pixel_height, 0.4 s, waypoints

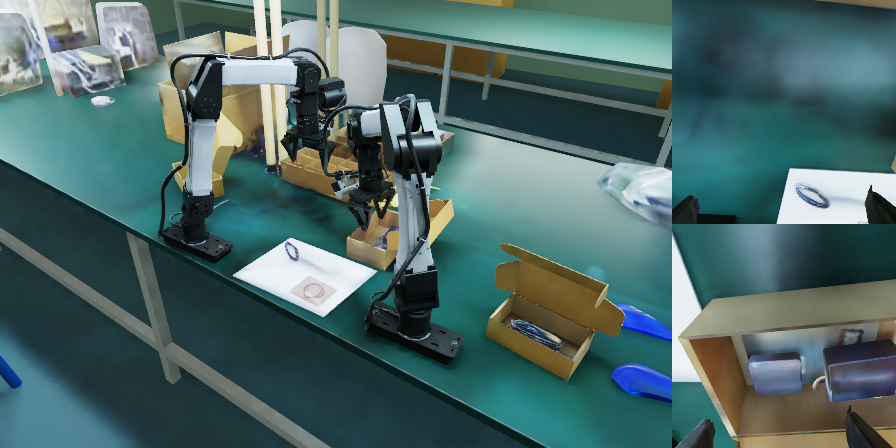R 90 687 1069, 8 99 -8, 60 2 80, 71. L -73 609 1237, 1 100 4, 87 1 -49, 91. Camera 785, 0 55 84, 100 0 0

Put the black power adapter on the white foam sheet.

R386213098502482499499 L309161177500500500501
